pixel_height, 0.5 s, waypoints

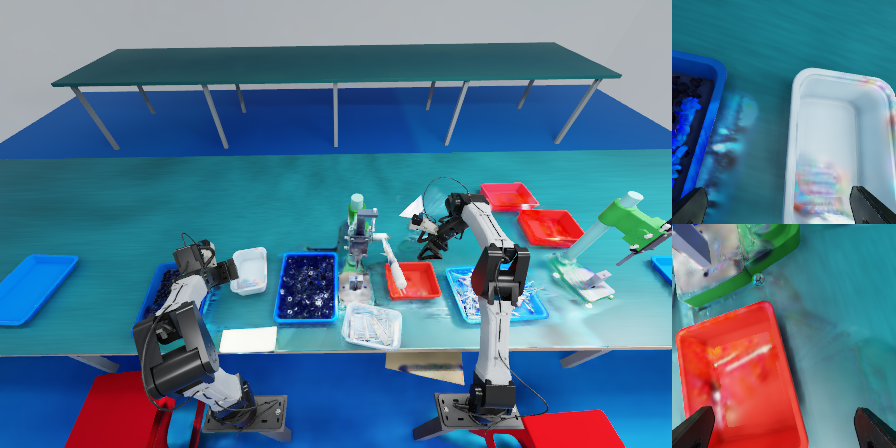R 291 750 568, -59 81 -1, 24 19 95, 92. L -394 762 482, -6 76 64, 95 -15 27, 91. Camera 876, -1 74 68, 100 1 0

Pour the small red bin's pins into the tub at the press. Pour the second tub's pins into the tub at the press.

R421248126500500500501 L219267136505498504501
